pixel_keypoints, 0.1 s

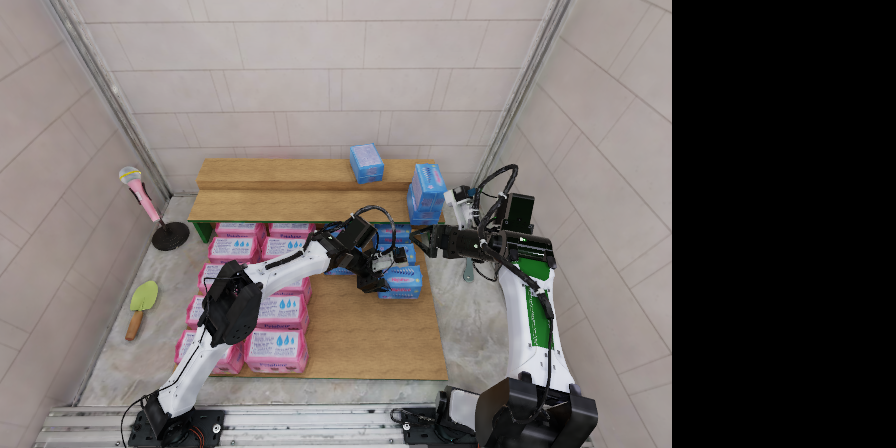R 206 28 714, -63 -12 77, -77 -1 -63, 92. L 140 155 877, 71 46 54, 2 -77 64, 57. Camera 860, -1 -64 -77

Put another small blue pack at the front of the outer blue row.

R642531500606518503574519497 L521560512549577497550594528
